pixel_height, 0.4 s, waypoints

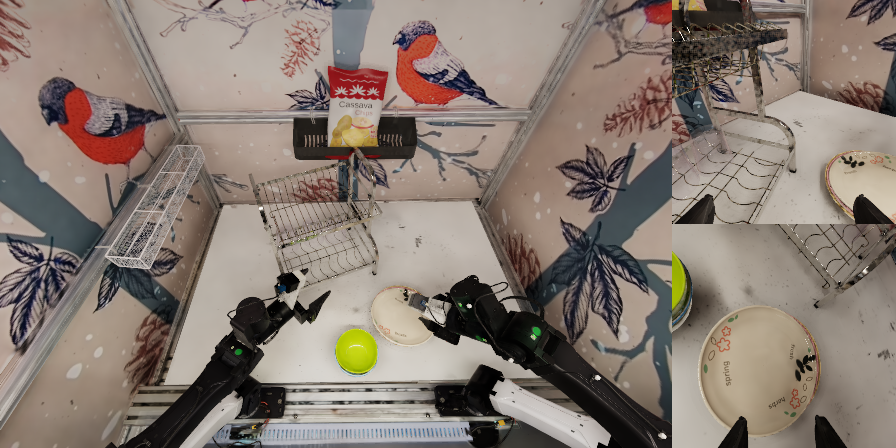R 225 688 281, -41 75 51, 39 -36 85, 37. L -58 652 342, 71 4 70, 70 5 -71, 81. Camera 898, 0 77 64, 100 1 0

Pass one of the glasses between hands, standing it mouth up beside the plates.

R435294242504524538501 L329279197487456501501
